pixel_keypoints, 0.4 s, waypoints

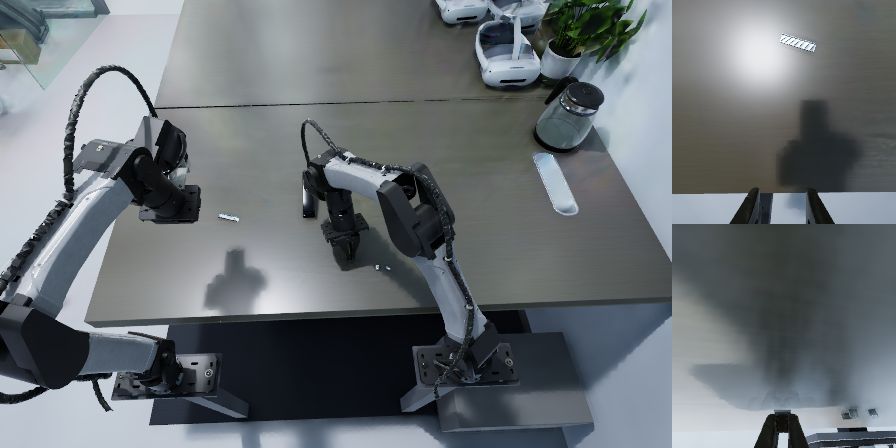R 34 75 905, 18 82 54, 95 -29 12, 9. L -298 -14 750, -1 28 96, 100 -2 2, 28. Camera 833, 1 -52 -85

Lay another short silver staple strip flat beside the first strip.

R506484508506548509516543509 L326458500362489500342490500
